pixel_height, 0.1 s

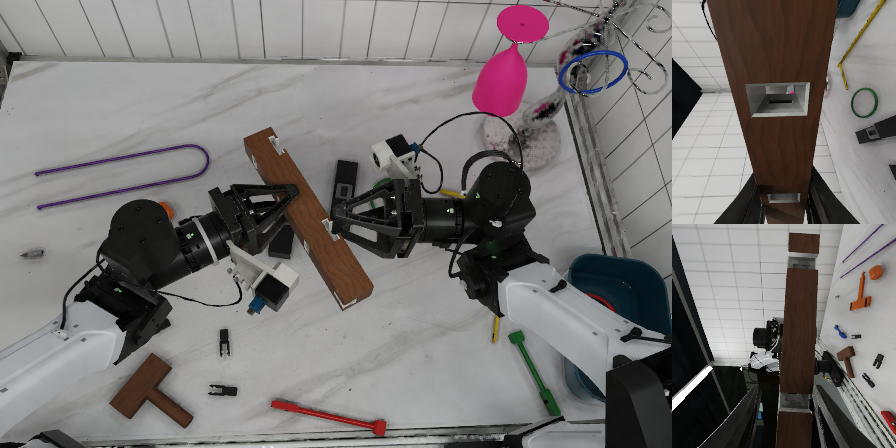R 45 586 282, -100 -1 -2, -1 100 2, 50. L -21 596 311, 86 2 51, -1 100 -2, 32. Camera 849, 6 90 42, 100 -6 0

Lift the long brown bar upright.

R343223258496499499499 L288200254500499500488
